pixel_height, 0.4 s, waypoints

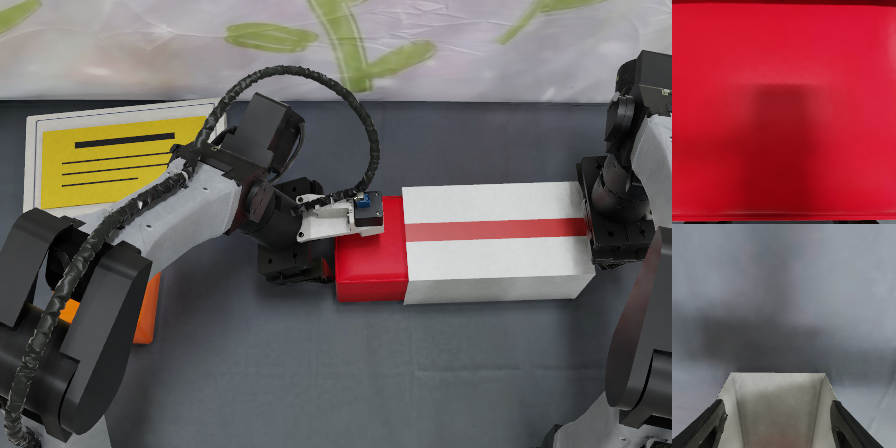R 298 881 359, 8 100 -1, 4 -1 -100, 74. L -14 914 349, 50 87 0, 3 -1 -100, 64. Camera 954, 0 92 39, 100 0 0

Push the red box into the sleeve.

R602231073500500500501 L338250039500500500501
